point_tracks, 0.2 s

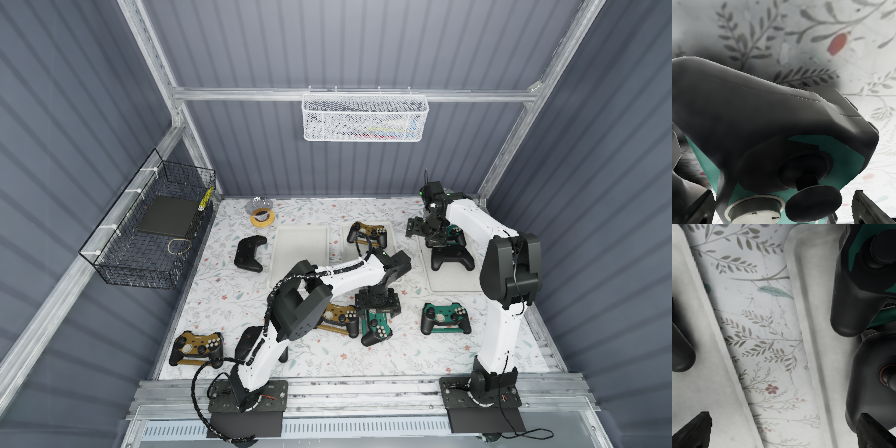R 295 53 953, -5 44 89, 97 25 -7, 86. L 126 278 836, 9 77 63, 100 -7 -6, 82. Camera 867, 0 -64 -77
0: (433.3, 224.0, 0.846)
1: (405.8, 235.4, 0.957)
2: (435.8, 243.2, 0.950)
10: (377.3, 291.0, 0.760)
11: (394.0, 314.3, 0.833)
12: (360.5, 316.0, 0.839)

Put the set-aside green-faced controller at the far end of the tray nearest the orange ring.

0: (425.8, 221.7, 0.851)
1: (397.9, 234.8, 0.959)
2: (429.3, 236.9, 0.963)
10: (377.5, 291.2, 0.763)
11: (387.2, 315.0, 0.837)
12: (367.7, 316.0, 0.840)
